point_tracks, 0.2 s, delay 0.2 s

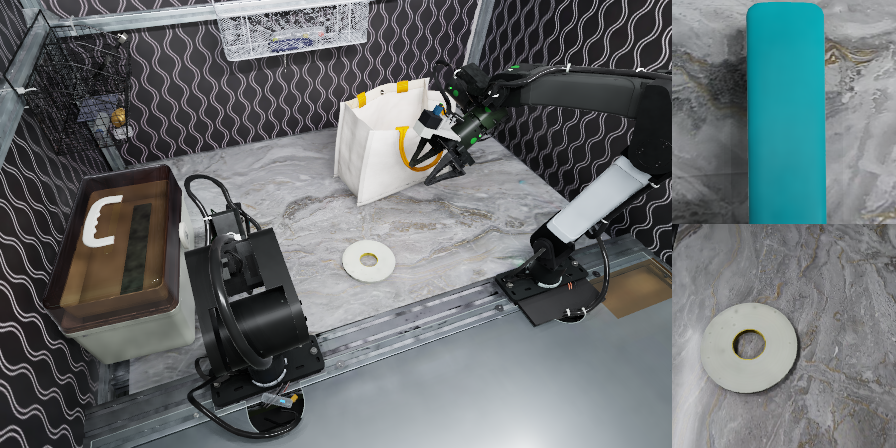R 184 -113 798, -71 64 28, -34 -67 67, 66. L -205 70 844, -16 -2 99, 98 -15 16, 26. Camera 688, 0 -70 -72
0: (469.1, 130.1, 0.765)
1: (433.2, 182.5, 0.770)
2: (413.3, 159.3, 0.827)
10: (239.5, 262.0, 0.726)
11: (254.8, 253.8, 0.848)
12: (234.0, 257.2, 0.841)

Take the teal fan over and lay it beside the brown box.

0: (469.1, 130.1, 0.765)
1: (433.3, 182.6, 0.769)
2: (413.2, 159.2, 0.827)
10: (240.9, 271.0, 0.740)
11: (248.3, 263.0, 0.859)
12: (239.4, 264.8, 0.855)
